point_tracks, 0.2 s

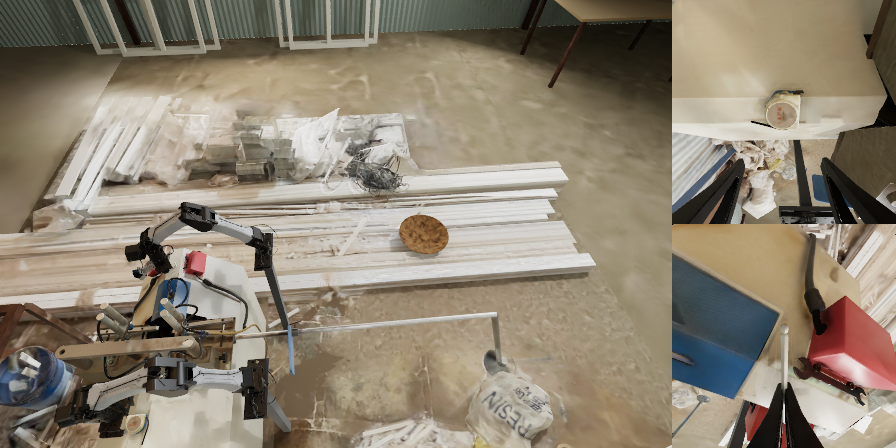R -793 219 1594, -8 61 79, -61 -66 45, 4. L -705 657 1156, 3 63 78, -7 -77 63, 81. Camera 1414, 0 -61 -79
0: (157.4, 257.3, 1.500)
1: (167.0, 272.9, 1.589)
2: (165.0, 269.2, 1.600)
10: (108.0, 410.8, 1.063)
11: (132.0, 401.7, 1.188)
12: (122.5, 435.6, 1.124)

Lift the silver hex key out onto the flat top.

0: (155.3, 258.1, 1.470)
1: (164.9, 274.1, 1.559)
2: (162.6, 271.5, 1.566)
10: (109.1, 408.4, 1.040)
11: (133.2, 399.2, 1.165)
12: (123.6, 434.0, 1.101)
